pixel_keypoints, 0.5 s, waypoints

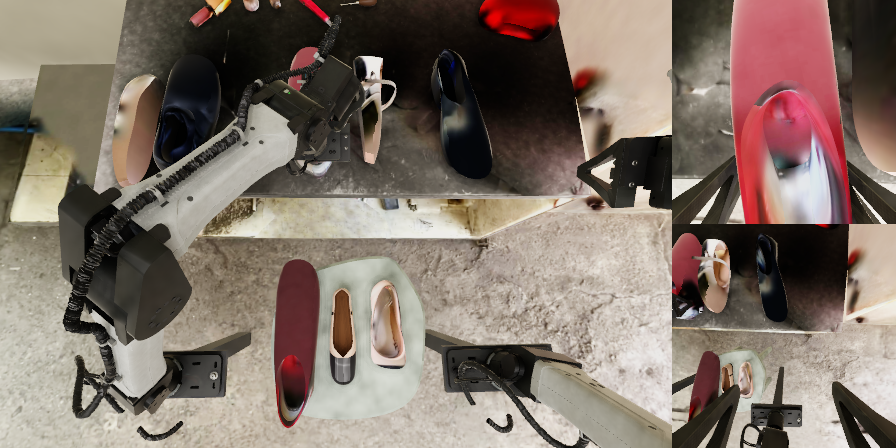R 342 -64 361, -5 -20 98, 100 -5 4, 93. L -46 -155 616, -2 -13 99, 100 -2 2, 93. Camera 638, 1 -23 -97

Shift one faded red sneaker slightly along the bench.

R897424500 L472354381508376407443375405
